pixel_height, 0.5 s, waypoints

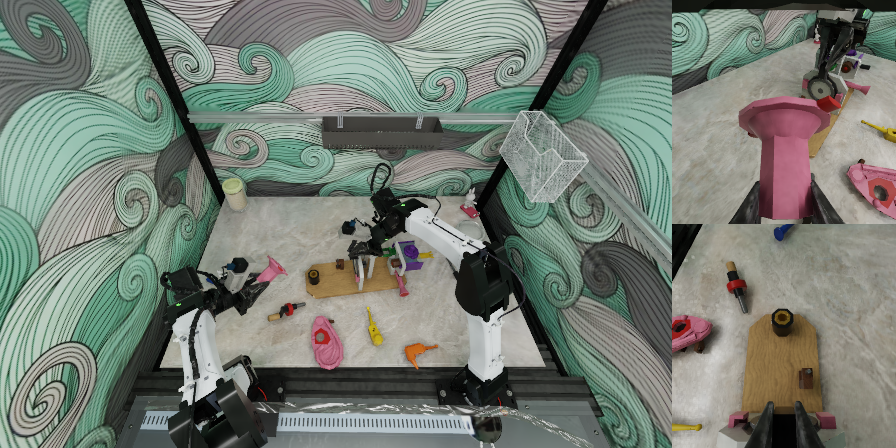R 48 705 484, -71 70 -10, -15 -1 99, 16. L -203 667 365, 67 36 65, 70 -1 -71, 35. Camera 861, 0 76 65, 100 0 0

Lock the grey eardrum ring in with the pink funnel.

R354252157499501499484 L262280194500500500465
